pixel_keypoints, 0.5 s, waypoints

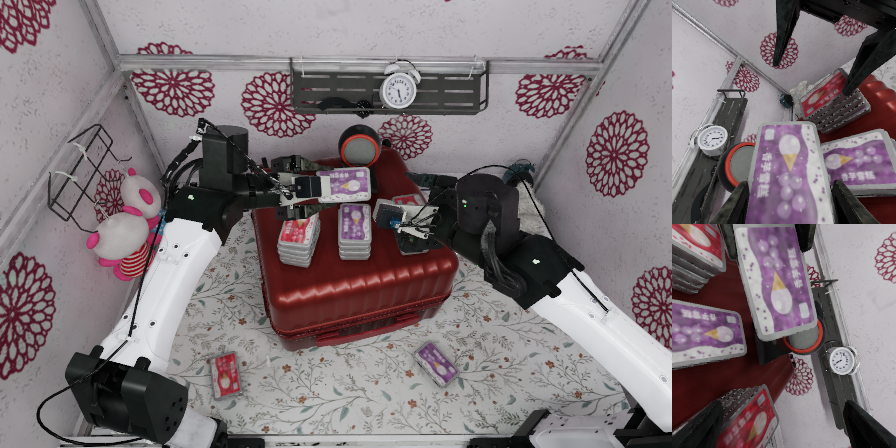R 118 -42 669, -51 -41 75, 24 -91 -34, 87. L -15 -66 668, 89 -11 44, 7 99 9, 59. Camera 879, 1 -64 -77

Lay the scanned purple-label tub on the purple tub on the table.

R607505494549502494564420492 L438425553501468529510415504
